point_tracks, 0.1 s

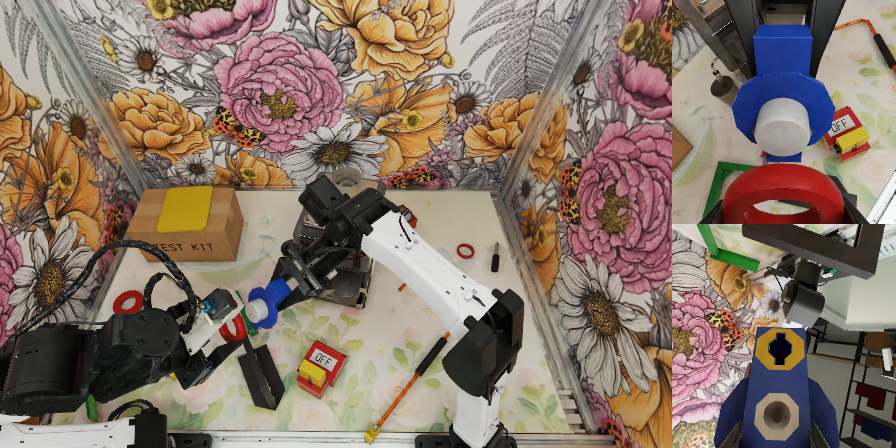R -103 127 646, -74 66 14, 60 74 -32, 32. L -176 166 594, 51 -6 86, 60 74 -30, 60. Camera 883, -1 -64 -77
0: (327.5, 252.7, 0.629)
1: (268.0, 286.1, 0.654)
2: (284.7, 310.5, 0.638)
10: (154.9, 356.7, 0.491)
11: (238.1, 350.5, 0.582)
12: (212.1, 308.7, 0.607)

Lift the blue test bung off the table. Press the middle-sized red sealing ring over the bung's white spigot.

0: (327.5, 252.7, 0.629)
1: (273.1, 293.5, 0.649)
2: (279.4, 302.8, 0.643)
10: (163.7, 350.0, 0.494)
11: (240.9, 332.8, 0.587)
12: (228.0, 312.3, 0.600)
